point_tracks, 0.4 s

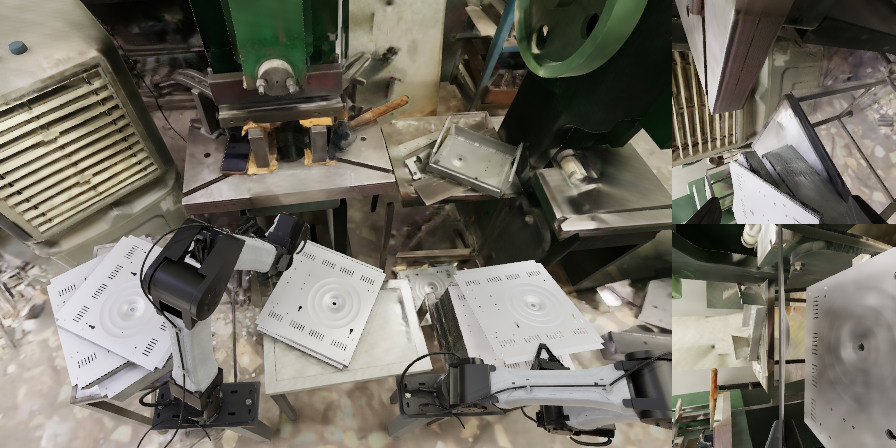R 512 308 940, 25 -62 74, 4 77 63, 2. L -227 44 983, -57 -18 80, 47 73 50, 72. Camera 880, 1 -54 -84
0: (551.5, 394.9, 0.851)
1: (544.6, 346.1, 0.933)
2: (541.9, 351.2, 0.947)
10: (268.1, 252.4, 0.887)
11: (258.2, 253.4, 1.006)
12: (237.5, 228.3, 0.960)

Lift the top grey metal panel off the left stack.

0: (544.5, 400.4, 0.859)
1: (539.5, 348.9, 0.931)
2: (536.7, 352.5, 0.945)
10: (271.9, 263.1, 0.927)
11: (247.3, 269.9, 1.022)
12: (225.8, 251.2, 0.959)
